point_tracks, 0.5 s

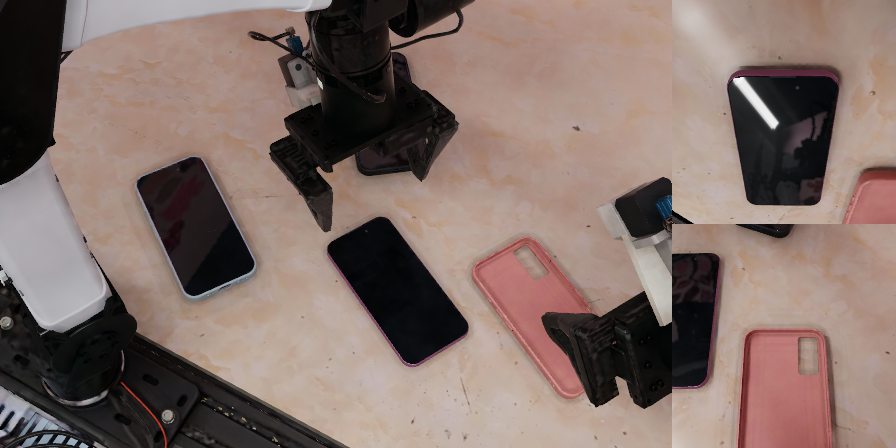R 211 57 647, -39 -23 89, 86 -44 26, 93. L 29 -29 711, 12 67 73, 85 -45 27, 92. Camera 702, 0 -51 -86
0: (730.3, 353.6, 0.540)
1: (548.6, 331.0, 0.633)
2: (660.5, 264.3, 0.662)
10: (355.6, 79.1, 0.623)
11: (423.4, 162.6, 0.726)
12: (314.0, 219.7, 0.696)

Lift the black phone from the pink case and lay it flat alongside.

done
